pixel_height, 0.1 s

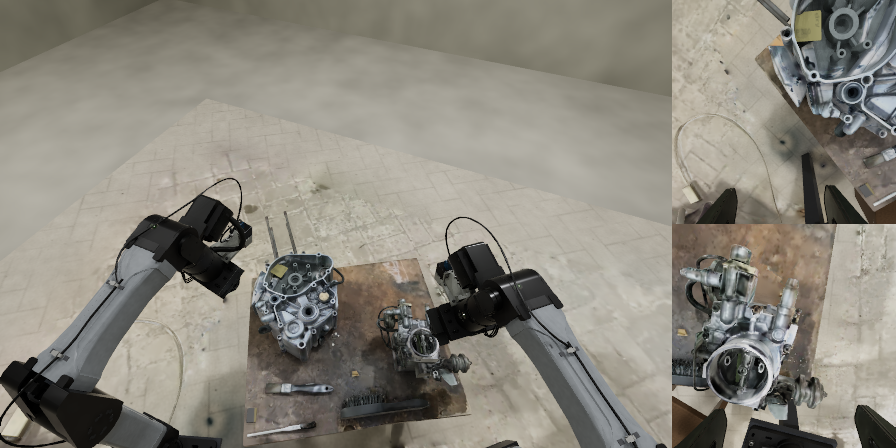R 254 675 280, -5 98 21, 96 -1 28, 84. L -234 651 370, 5 96 26, 85 9 -52, 57. Camera 893, 1 78 63, 100 -2 0

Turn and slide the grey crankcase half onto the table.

R476324211490523500505 L253277228497522504489
